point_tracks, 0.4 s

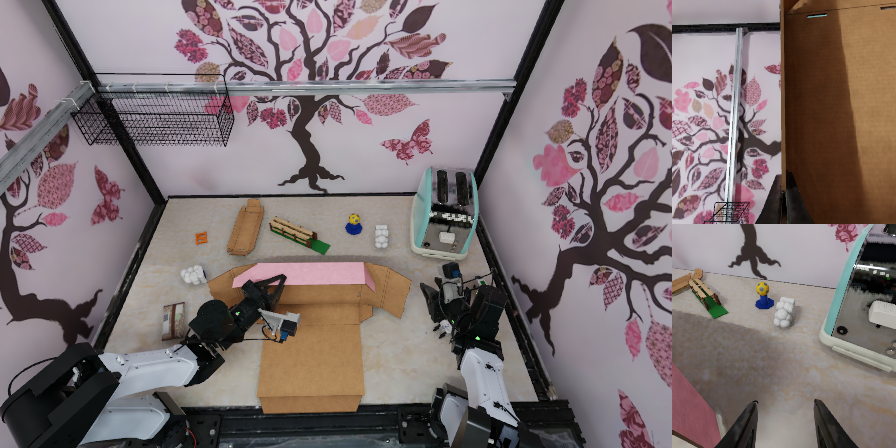R 245 157 855, -34 -42 84, 93 -27 25, 41. L -129 135 795, 63 -59 50, -2 64 77, 3. Camera 879, 0 -65 -76
0: (462.1, 315.5, 0.754)
1: (420.9, 288.7, 0.847)
2: (441.3, 281.3, 0.863)
10: (243.2, 316.6, 0.735)
11: (282.5, 282.5, 0.804)
12: (281.5, 277.7, 0.787)

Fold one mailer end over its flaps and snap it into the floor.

0: (462.0, 315.4, 0.755)
1: (420.7, 288.7, 0.847)
2: (441.5, 281.2, 0.863)
10: (241.8, 320.7, 0.729)
11: (280.9, 285.4, 0.798)
12: (279.8, 281.0, 0.783)
